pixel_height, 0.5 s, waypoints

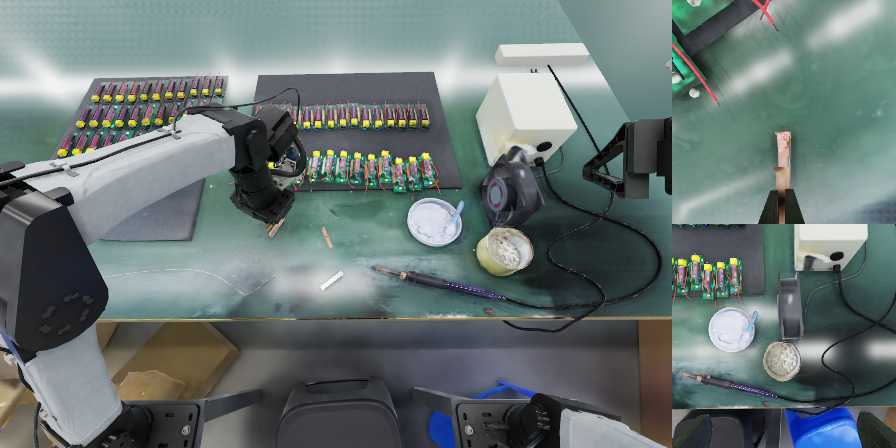R 324 269 195, 0 89 46, 100 0 0, 92. L -142 532 277, 0 100 -1, 88 0 -48, 6. Camera 573, -2 90 44, 100 2 0

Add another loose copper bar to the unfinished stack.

R638170305500500500500 L275222024500500499494
